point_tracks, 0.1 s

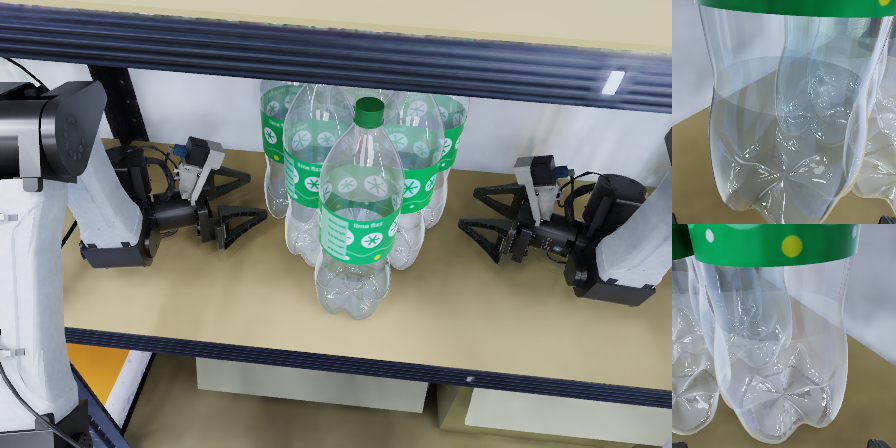R 210 -23 719, -88 -32 36, 48 -60 64, 78. L -132 -43 740, 92 -20 34, 38 65 -66, 91. Camera 549, 3 -70 -72
0: (557.0, 234.6, 0.676)
1: (464.5, 228.3, 0.688)
2: (483.4, 190.8, 0.751)
10: (171.4, 210.8, 0.700)
11: (261.1, 219.4, 0.704)
12: (242.3, 175.6, 0.777)

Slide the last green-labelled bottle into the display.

0: (557.0, 234.6, 0.676)
1: (464.5, 228.2, 0.688)
2: (483.4, 190.9, 0.751)
10: (159.0, 211.0, 0.686)
11: (251.0, 217.8, 0.692)
12: (230.9, 173.2, 0.764)
